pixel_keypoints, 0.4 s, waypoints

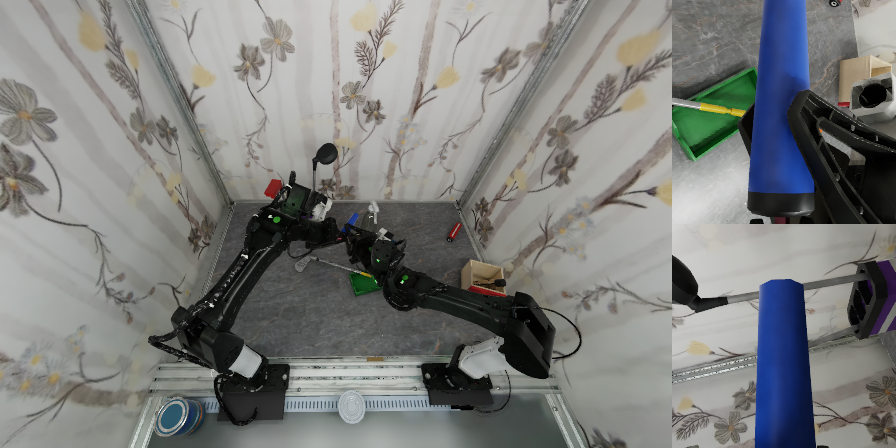R 36 19 746, -48 -63 61, -13 74 66, 24. L 11 44 711, 68 22 70, 73 -26 -63, 15. Camera 897, 1 -63 -78

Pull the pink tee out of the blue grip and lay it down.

R534552498512505508511513487 L460529442497540455492542443
